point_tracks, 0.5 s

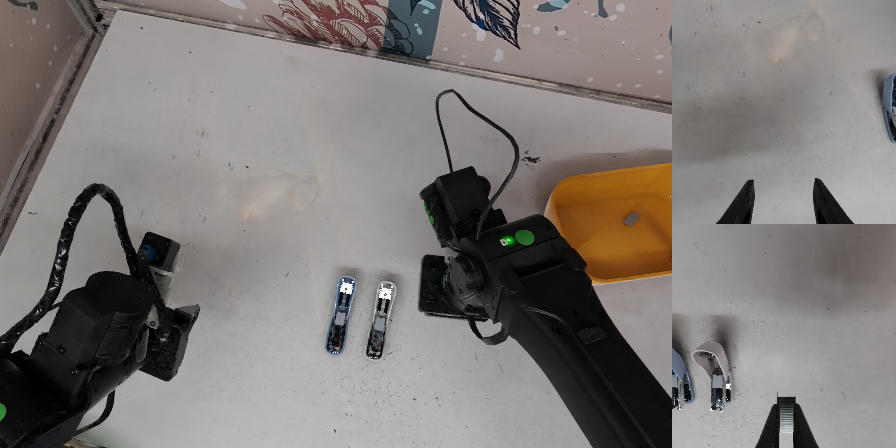R 149 94 671, 3 27 96, 99 10 -6, 11. L -194 102 632, 22 -21 95, 93 34 -14, 44. Camera 760, 0 -36 -93
0: (473.3, 282.3, 0.555)
1: (440.3, 296.0, 0.671)
2: (464.6, 298.6, 0.670)
10: (113.4, 352.8, 0.517)
11: (198.8, 318.2, 0.627)
12: (152.0, 299.1, 0.636)

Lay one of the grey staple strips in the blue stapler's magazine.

0: (403.1, 290.8, 0.547)
1: (382.5, 311.3, 0.660)
2: (401.7, 314.7, 0.658)
10: (113.3, 352.9, 0.517)
11: (198.8, 318.2, 0.627)
12: (152.1, 299.1, 0.636)
